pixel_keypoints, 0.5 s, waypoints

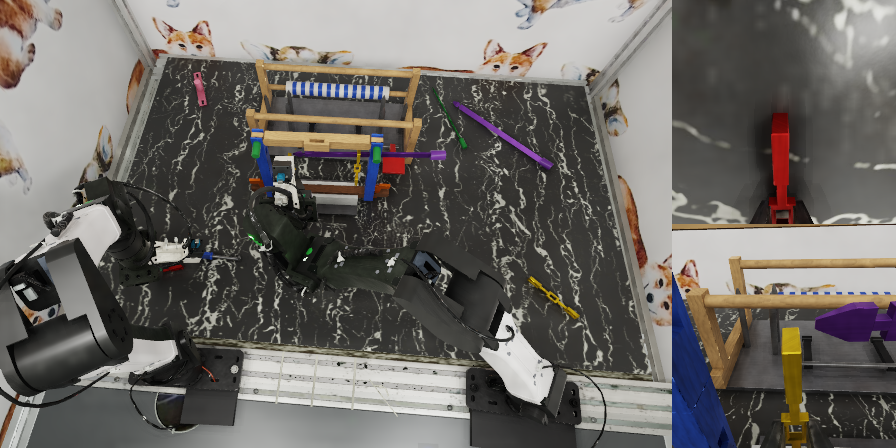R -85 -94 787, 1 -83 56, 100 0 -3, 13. L -370 96 813, -8 43 90, 23 89 -40, 12. Camera 801, 1 -40 -92

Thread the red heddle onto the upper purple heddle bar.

R452499479450422479460422480 L297536502318576505319562499
